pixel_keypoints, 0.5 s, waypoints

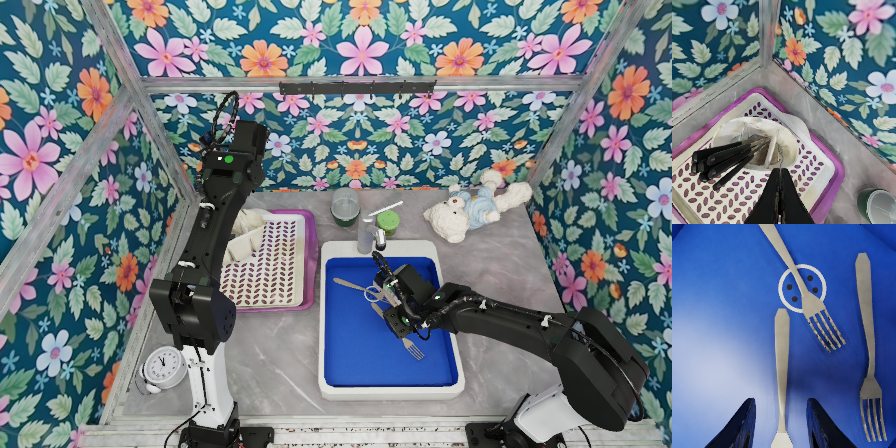R 144 230 880, -24 32 92, 81 -46 37, 37. L -246 -96 842, -43 -2 90, 71 -63 32, 2. Camera 892, -1 -63 -78

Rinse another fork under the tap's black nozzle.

R579643527548659523567638525 L403445585403456579399461583
